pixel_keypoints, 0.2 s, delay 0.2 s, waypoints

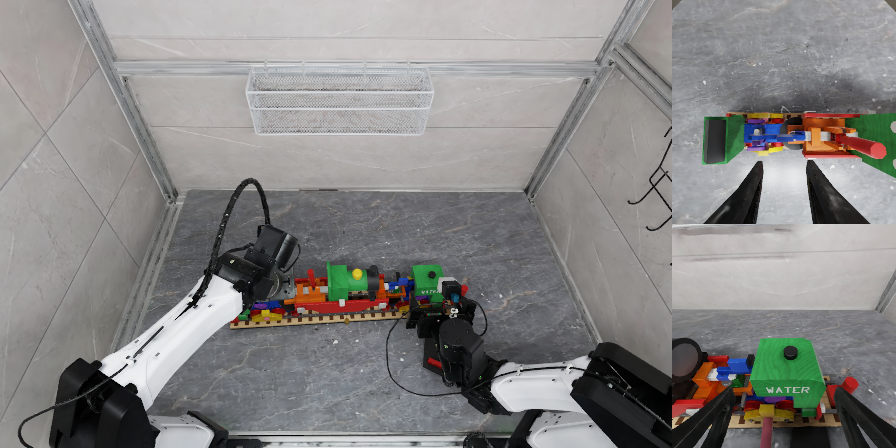R 218 162 855, -6 -60 79, 100 -4 5, 93. L -133 129 820, -1 16 99, 100 -9 2, 41. Camera 888, 1 -64 -77

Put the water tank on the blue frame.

R614687493573621499626618495 L429588499454587499423591499
